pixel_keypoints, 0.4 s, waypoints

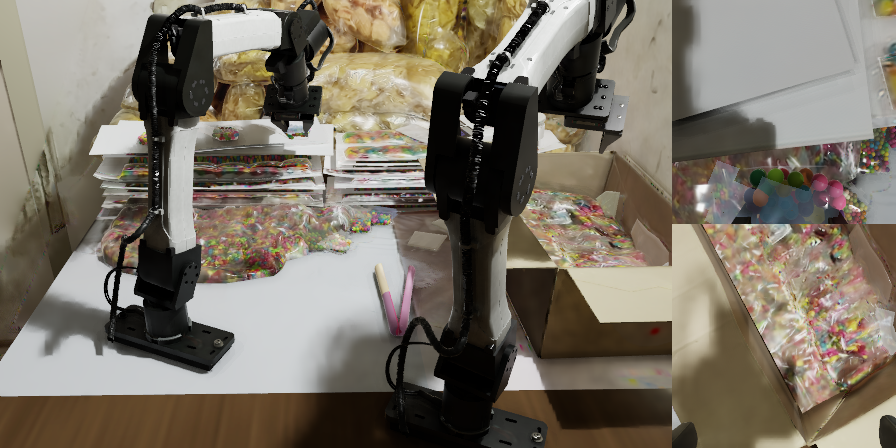R 319 -118 899, 21 56 80, 91 18 -37, 94. L -75 -182 1245, 3 55 84, 100 6 -8, 33. Camera 642, 0 -88 -48

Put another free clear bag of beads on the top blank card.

R734278500 L417263575432328571410329567
